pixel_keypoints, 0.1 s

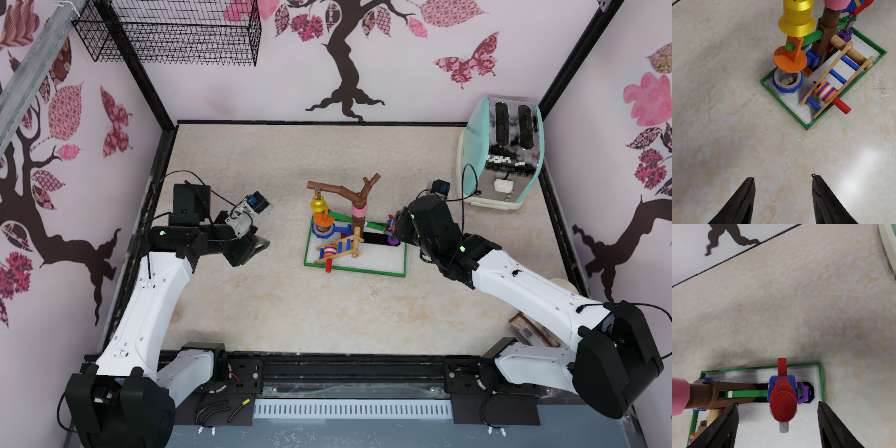R 170 -10 881, -16 -32 93, 93 28 25, 57. L -168 29 829, 51 -1 86, 64 67 -37, 41. Camera 918, 0 -49 -87

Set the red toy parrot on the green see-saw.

R599520481561485482594500485 L380523500430532502416507499
